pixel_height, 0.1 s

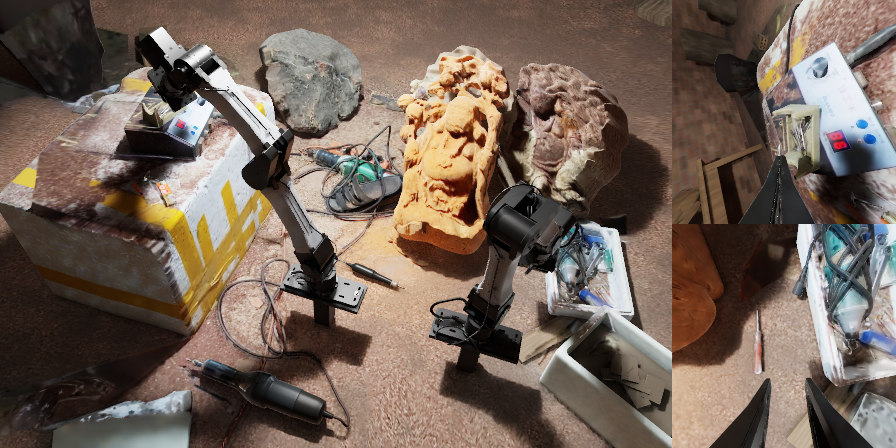R 516 1170 916, 17 90 40, 93 -1 -37, 36. L -400 759 1108, -43 63 65, 50 76 -41, 2. Camera 1309, 0 74 67, 100 0 0

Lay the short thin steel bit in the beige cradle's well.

R531263139500500500501 L166093547499499500498
